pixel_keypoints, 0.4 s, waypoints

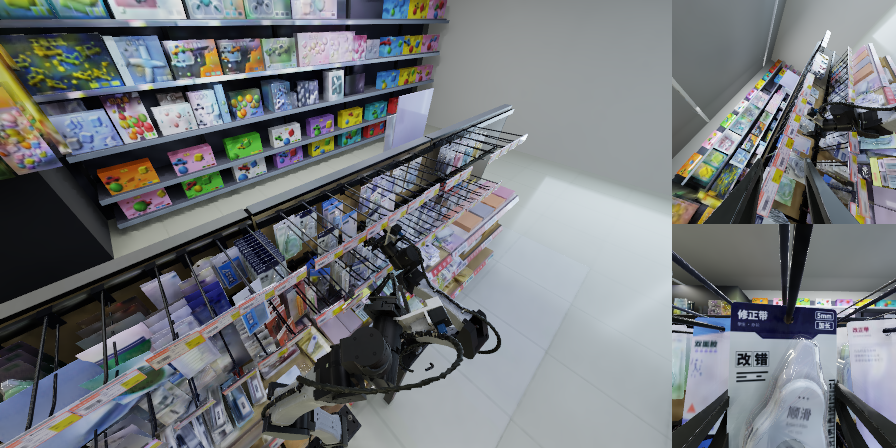R 132 1 921, -57 -80 19, 77 -43 47, 88. L 129 132 535, 30 -71 64, 52 68 51, 45. Camera 1082, 0 -77 -64

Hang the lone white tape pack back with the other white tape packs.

R573556441546521450558508431 L549672500
